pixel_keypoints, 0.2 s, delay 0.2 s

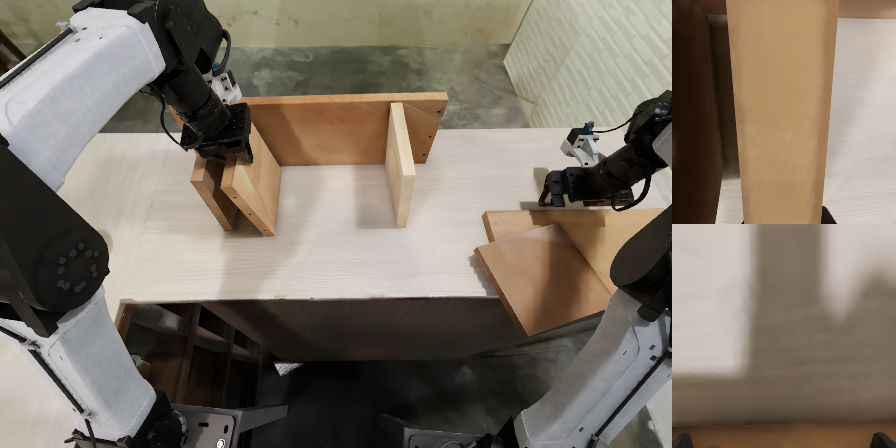R 463 -45 636, 3 31 95, 100 -1 -2, 87. L -165 -115 549, 18 38 91, 98 -11 -15, 27. Camera 578, -1 -48 -88

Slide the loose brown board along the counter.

R764437540693489518748489523 L372313466410391487379390469
